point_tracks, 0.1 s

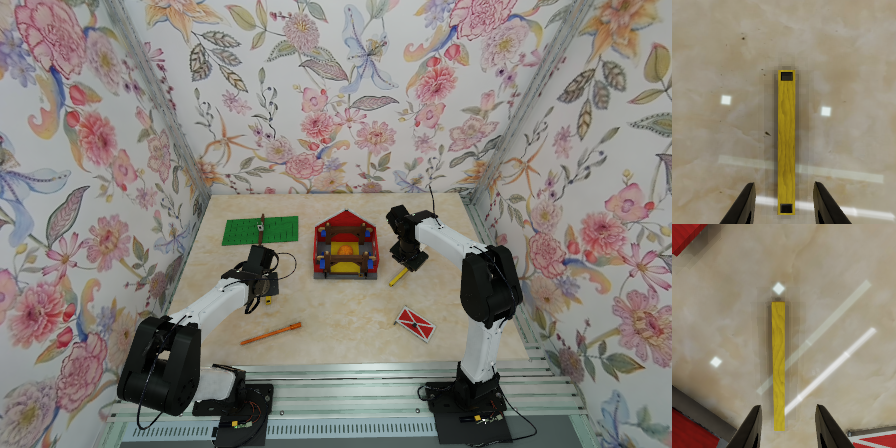R 237 136 934, 15 55 82, 68 54 -49, 34. L -225 195 893, -7 22 97, 99 -10 10, 35. Camera 872, 1 -65 -76
0: (409.5, 247.7, 0.835)
1: (400.8, 260.0, 0.947)
2: (413.9, 270.0, 0.921)
10: (257.7, 285.0, 0.777)
11: (274.0, 284.3, 0.896)
12: (256.3, 286.3, 0.891)

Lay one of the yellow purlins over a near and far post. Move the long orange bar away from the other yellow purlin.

0: (408.7, 247.4, 0.837)
1: (398.8, 259.7, 0.949)
2: (411.6, 269.8, 0.924)
10: (257.8, 285.0, 0.777)
11: (274.1, 284.2, 0.896)
12: (256.2, 286.3, 0.891)
